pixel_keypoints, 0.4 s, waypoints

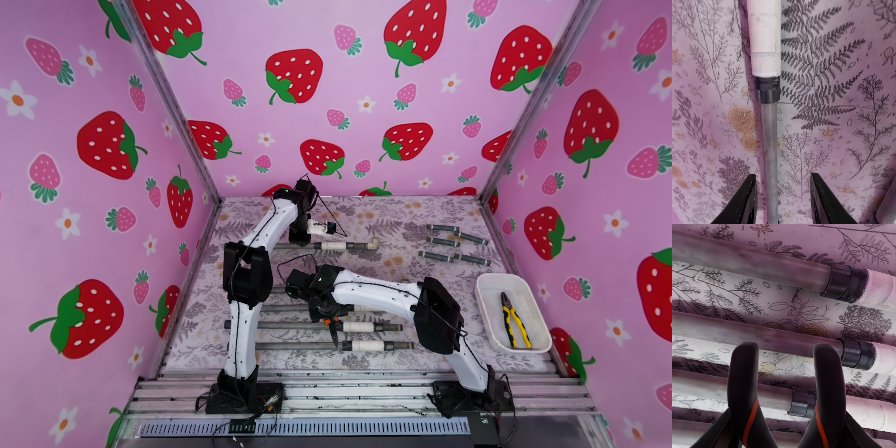R -21 260 854, 3 46 89, 98 -19 6, 58. L -116 52 987, 0 49 87, 0 87 -49, 38. Camera 894, -2 -64 -77

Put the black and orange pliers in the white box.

R557597469544614475557611470 L463497500466532502467513497
